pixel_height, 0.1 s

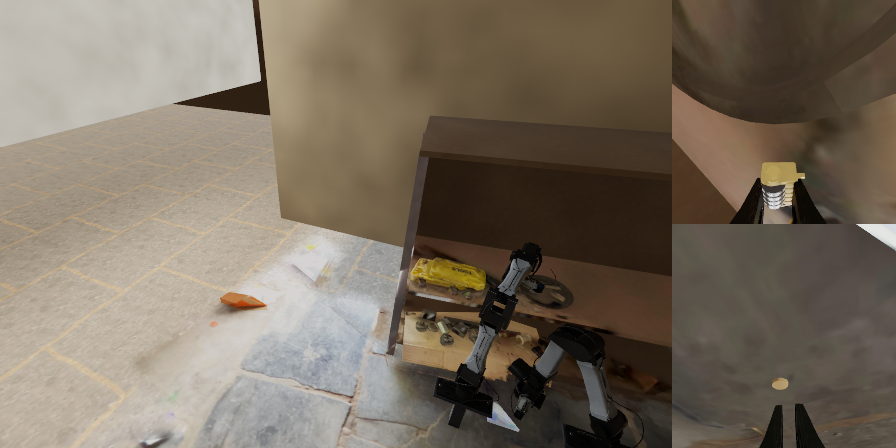R 799 1378 794, 16 97 18, -72 -1 70, 11. L 737 959 1082, 12 84 53, -55 50 -67, 20. Camera 1417, 0 53 85, 100 0 0

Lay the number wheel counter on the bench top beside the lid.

R527403035499499497499 L508280469502499498480
